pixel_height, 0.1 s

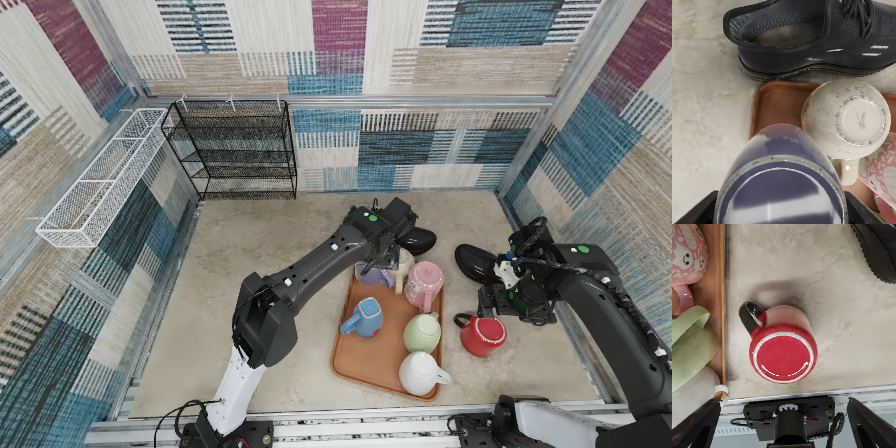R 364 641 256, 0 100 4, 100 0 -10, 92. L 85 654 415, 7 93 36, 99 -2 -15, 82. Camera 799, -1 77 63, 100 1 0

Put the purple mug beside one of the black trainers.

R503316159500500500501 L371262143495500504459
